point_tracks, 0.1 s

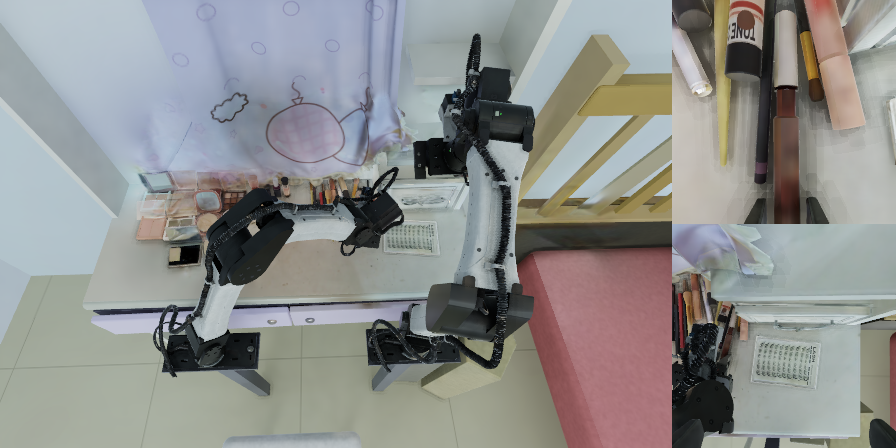R 210 -115 698, -4 5 100, 100 -4 4, 94. L 65 24 945, 7 4 100, 98 17 -8, 23. Camera 835, 1 -52 -85
0: (465.8, 150.8, 0.578)
1: (413.0, 167.4, 0.695)
2: (469.3, 165.5, 0.700)
10: (360.1, 232.1, 0.825)
11: (368.0, 234.3, 0.943)
12: (352.5, 231.6, 0.946)

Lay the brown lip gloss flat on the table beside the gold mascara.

10: (359.9, 232.2, 0.825)
11: (366.7, 234.2, 0.943)
12: (353.6, 231.9, 0.946)
